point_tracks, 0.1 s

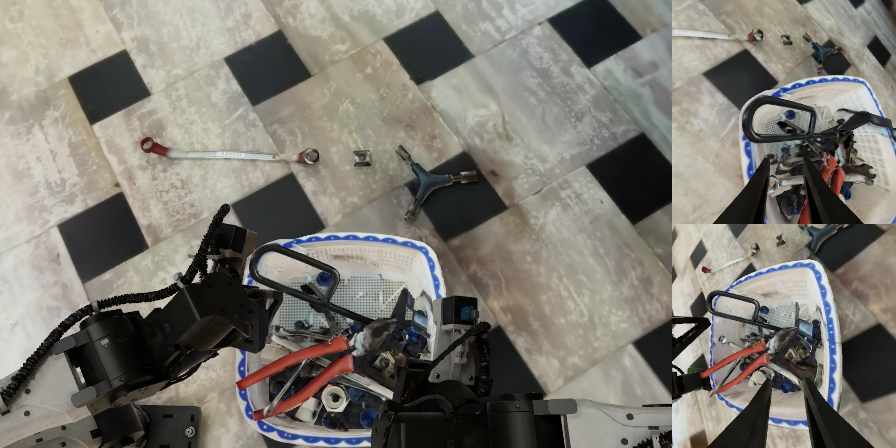R 93 172 709, -25 -19 95, 95 14 27, 33. L -94 94 776, 46 -21 86, 89 14 -44, 33. Camera 884, -6 -35 -94
0: (458.4, 418.4, 0.595)
1: (393.5, 366.3, 0.702)
2: (434.1, 369.5, 0.716)
10: (204.7, 329.5, 0.672)
11: (281.6, 300.0, 0.764)
12: (247.5, 292.2, 0.787)

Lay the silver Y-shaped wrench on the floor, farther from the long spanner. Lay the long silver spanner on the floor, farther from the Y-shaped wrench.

0: (460.1, 417.4, 0.603)
1: (397.2, 366.1, 0.710)
2: (438.3, 369.2, 0.724)
10: (205.2, 329.5, 0.675)
11: (280.4, 299.8, 0.769)
12: (245.8, 292.2, 0.791)
